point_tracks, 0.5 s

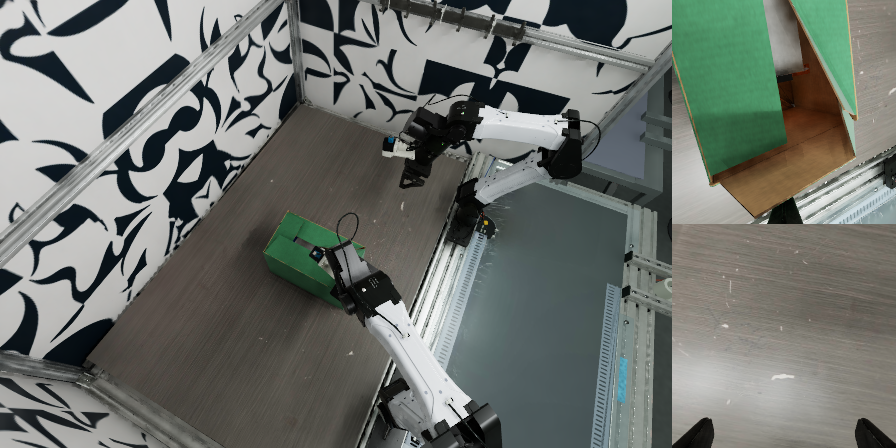R 206 -147 992, -33 39 86, 28 -83 48, 84. L 41 126 803, 0 1 100, 58 -81 1, 0. Camera 944, 0 -50 -87
0: (429.2, 150.5, 0.889)
1: (402.7, 187.7, 0.967)
2: (409.0, 160.7, 1.017)
10: (356.4, 285.6, 0.683)
11: (355.7, 273.5, 0.804)
12: (350.9, 280.4, 0.803)

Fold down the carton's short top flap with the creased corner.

0: (429.3, 150.5, 0.889)
1: (402.8, 187.7, 0.967)
2: (409.0, 160.7, 1.017)
10: (340.6, 281.6, 0.704)
11: (341.3, 269.8, 0.824)
12: (336.4, 276.4, 0.824)
